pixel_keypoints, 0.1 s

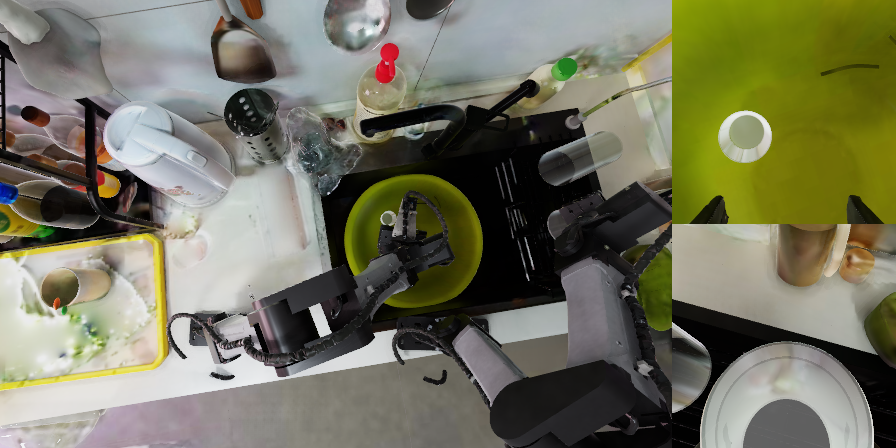R 520 -13 590, 72 -20 66, 41 89 -19, 63. L 167 18 771, 18 -37 91, 98 15 -13, 66. Camera 873, -2 -13 -99

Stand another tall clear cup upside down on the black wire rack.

R764504467774464448786495464 L558543524567513529536503510
